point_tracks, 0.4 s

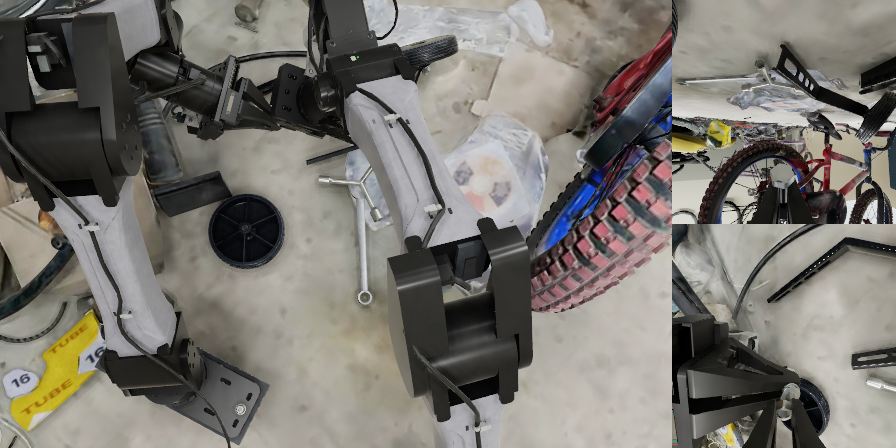R -66 -147 748, -51 -2 86, 84 18 50, 12. L -87 -142 781, 83 29 48, 17 -94 29, 7. Camera 851, 0 -26 -97
0: (331.4, 97.7, 0.645)
1: (275.0, 109.7, 0.740)
2: (296.6, 116.6, 0.756)
10: (190.2, 85.8, 0.723)
11: (274.6, 112.9, 0.784)
12: (270.7, 130.2, 0.777)

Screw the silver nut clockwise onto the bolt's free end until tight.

0: (331.3, 99.1, 0.646)
1: (279.4, 112.6, 0.744)
2: (292.8, 116.8, 0.754)
10: (189.1, 84.3, 0.722)
11: (273.3, 112.7, 0.783)
12: (270.4, 125.7, 0.778)
